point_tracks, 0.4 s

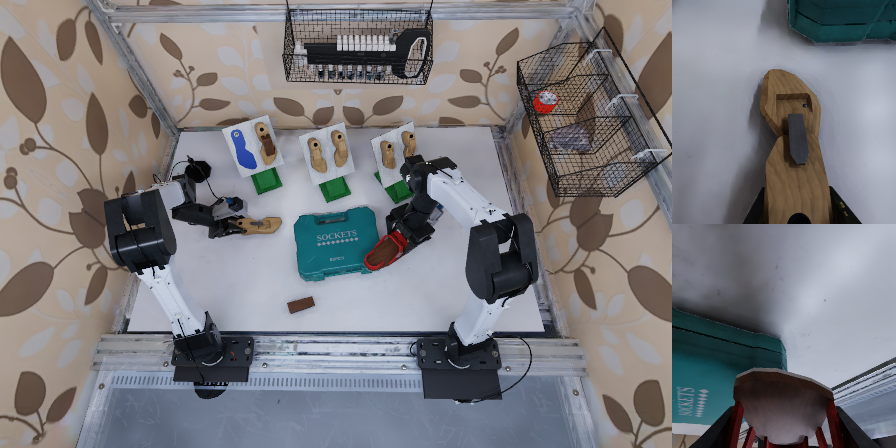R 166 47 912, -25 65 72, 58 70 -42, 61. L -277 4 1033, 73 23 64, 13 88 -46, 37. Camera 947, -2 -47 -88
0: (418.8, 211.2, 0.826)
1: (389.4, 231.2, 0.929)
2: (409.8, 253.5, 0.895)
10: (202.9, 215.1, 0.956)
11: (242.5, 233.8, 1.020)
12: (242.4, 217.0, 1.046)

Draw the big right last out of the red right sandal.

0: (396.4, 209.7, 0.799)
1: (373.8, 230.6, 0.902)
2: (380.4, 243.8, 0.884)
10: (200.6, 213.8, 0.953)
11: (240.4, 236.5, 1.012)
12: (240.2, 211.7, 1.050)
